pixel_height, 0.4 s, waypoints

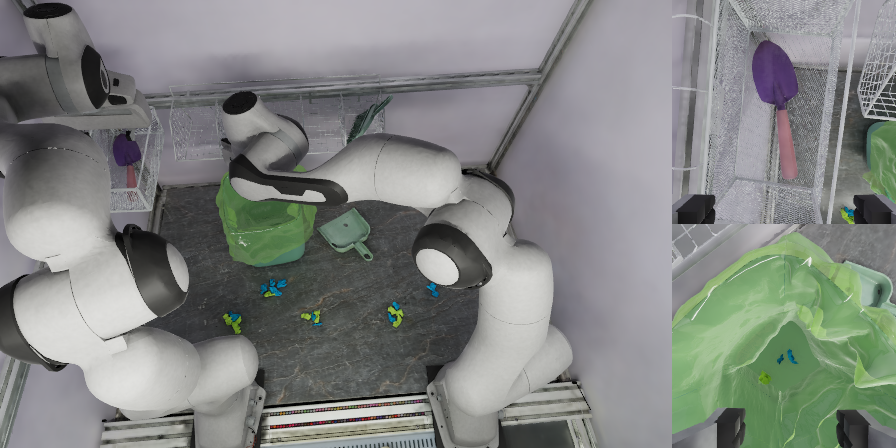R -182 847 571, 1 100 -1, 84 -1 -54, 51. L -499 684 593, -13 99 -8, 97 14 18, 75. Camera 1146, 0 88 48, 100 0 0

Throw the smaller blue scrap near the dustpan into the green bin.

R298192313500499500515 L108136462500500500503
